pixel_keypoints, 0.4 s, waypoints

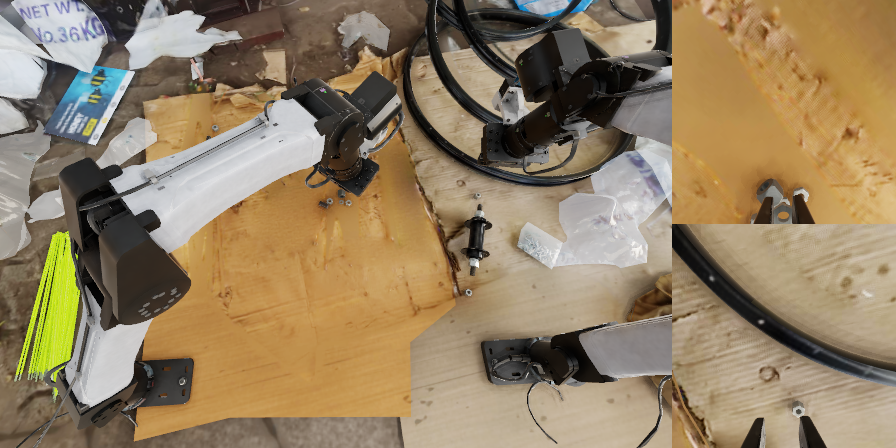R 299 -126 539, -1 10 100, 100 5 0, 21. L 30 -89 556, 15 13 98, 79 58 -20, 12. Camera 547, 1 -35 -94

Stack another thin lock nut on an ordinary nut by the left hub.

R663361500614412495637406500 L465396415487434437478426432
